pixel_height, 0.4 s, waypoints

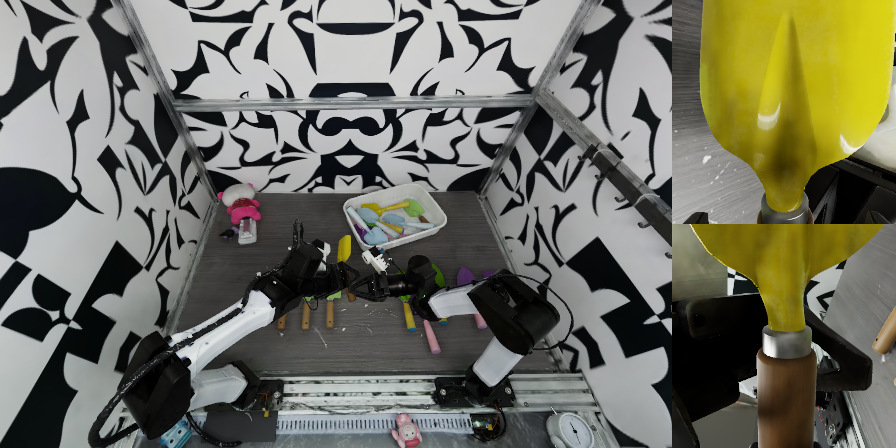R 45 716 343, -99 3 -10, 0 97 24, 21. L 28 708 372, 71 58 40, 64 -77 -4, 73. Camera 884, 0 78 63, 100 0 0

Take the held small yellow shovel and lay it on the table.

R353290170502500501479 L347278178502499499501
